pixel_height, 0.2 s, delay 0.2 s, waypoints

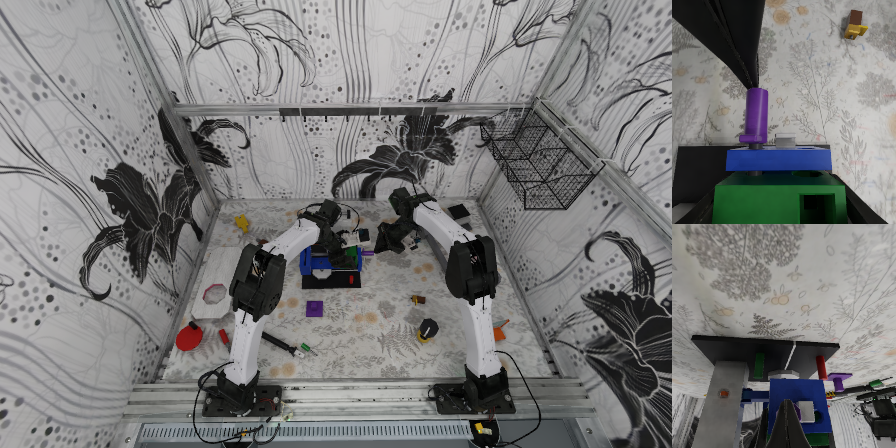R 137 797 550, -51 85 -8, 14 -1 -99, 0. L 49 799 525, 61 80 0, 1 0 -100, 66. Camera 895, 0 77 64, 100 1 0

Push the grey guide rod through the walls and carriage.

R374251098500498504500 L352258092527500500459
